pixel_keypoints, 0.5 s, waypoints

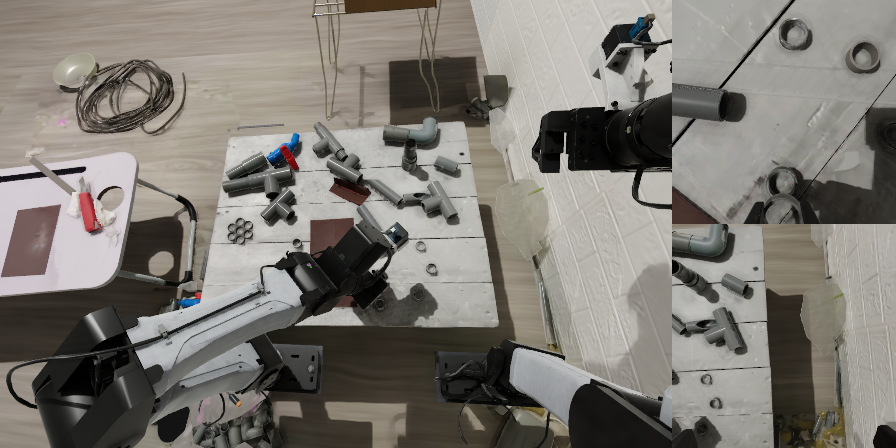R 310 -94 436, 11 -6 99, 99 1 -11, 95. L 78 94 668, 48 5 87, 61 69 -38, 20. Camera 700, -11 -40 -91

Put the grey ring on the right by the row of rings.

R816362500 L516578521547580520536561517
